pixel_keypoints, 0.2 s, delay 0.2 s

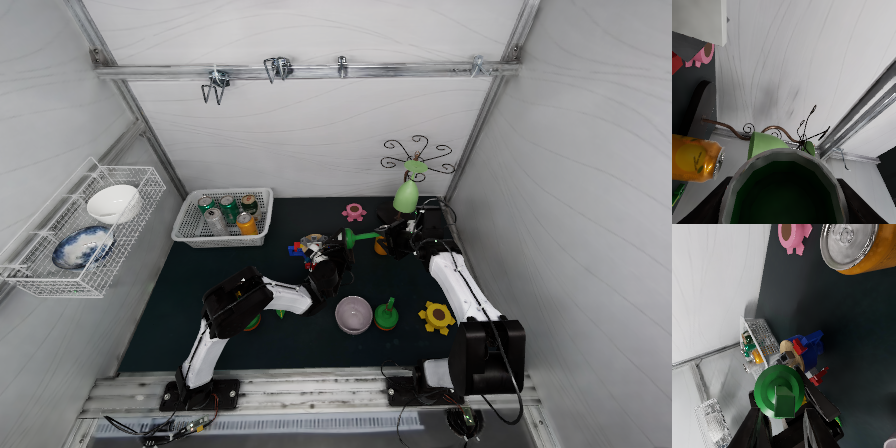R 133 36 835, -59 -11 80, 26 92 31, 29. L 29 45 879, 28 -78 56, -29 -62 -73, 66. Camera 882, 0 -65 -76

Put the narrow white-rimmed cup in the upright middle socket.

R578531484544511486551535493 L488554482494498498497510468
